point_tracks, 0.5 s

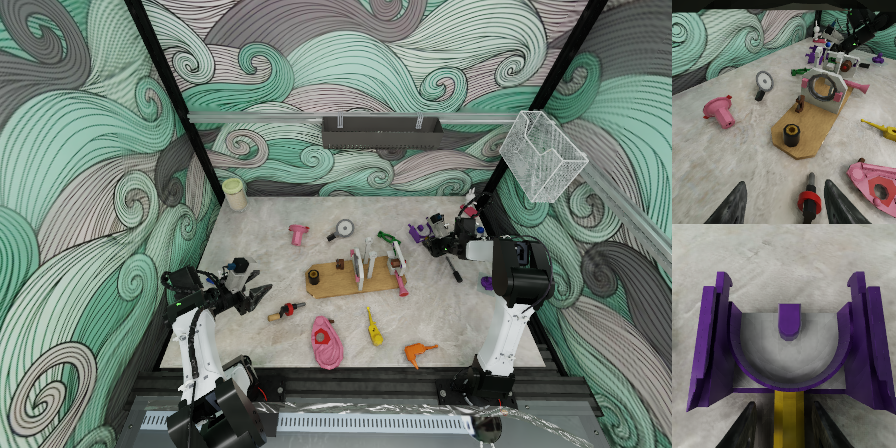R 359 69 1052, -31 -5 95, 91 -32 28, 40. L -202 154 745, 67 -26 69, 69 55 -47, 58. Camera 861, 0 -65 -76
0: (451.4, 245.9, 0.938)
1: (422.8, 244.5, 1.044)
2: (435.4, 239.3, 1.061)
10: (219.3, 300.5, 0.662)
11: (270.3, 289.9, 0.727)
12: (254.1, 271.5, 0.764)

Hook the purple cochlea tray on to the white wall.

0: (451.6, 245.5, 0.940)
1: (423.3, 243.9, 1.046)
2: (436.0, 238.7, 1.062)
10: (219.3, 300.5, 0.662)
11: (270.4, 290.0, 0.727)
12: (254.0, 271.4, 0.764)
